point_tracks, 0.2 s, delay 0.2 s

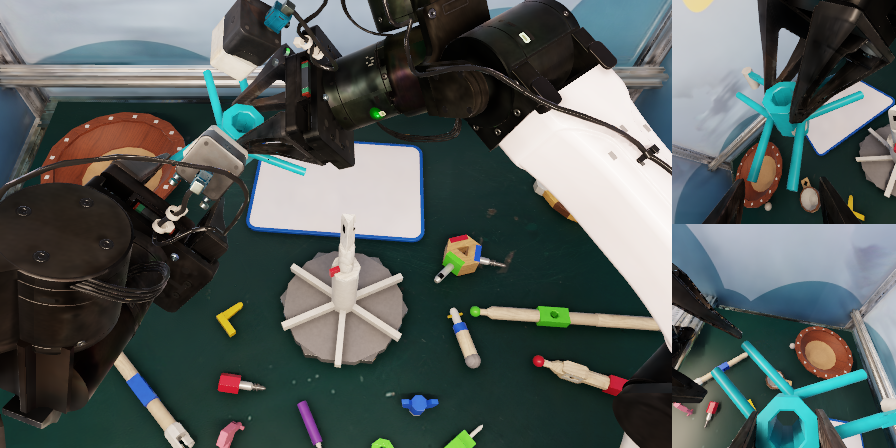R -78 -90 444, -89 17 42, -3 -95 32, 36. L -128 -31 416, 18 -60 78, 74 61 30, 55. Camera 703, 1 -54 -84
0: (371.9, 86.2, 0.394)
1: (248.6, 152.4, 0.435)
2: (250.0, 97.6, 0.453)
10: (108.2, 287.0, 0.323)
11: (221.0, 215.2, 0.428)
12: (147.7, 159.2, 0.405)

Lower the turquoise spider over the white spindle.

0: (371.9, 86.2, 0.394)
1: (249.0, 134.3, 0.441)
2: (249.5, 114.8, 0.447)
10: (88.3, 300.7, 0.308)
11: (207.8, 223.8, 0.414)
12: (131.3, 165.8, 0.391)
